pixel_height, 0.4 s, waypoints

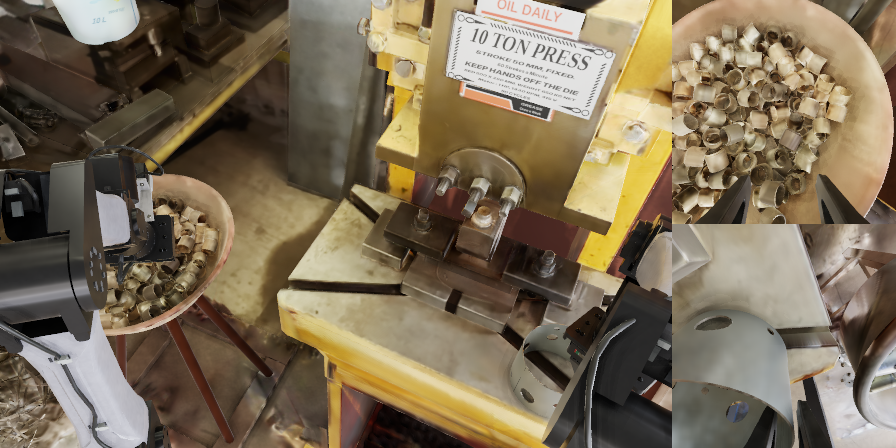R 323 692 328, -3 99 -10, 61 -6 -79, 16. L -296 729 590, -7 82 56, 99 1 11, 50. Camera 757, 0 76 66, 100 0 0

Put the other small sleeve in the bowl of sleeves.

R593386067501499500524 L149232098506511498508
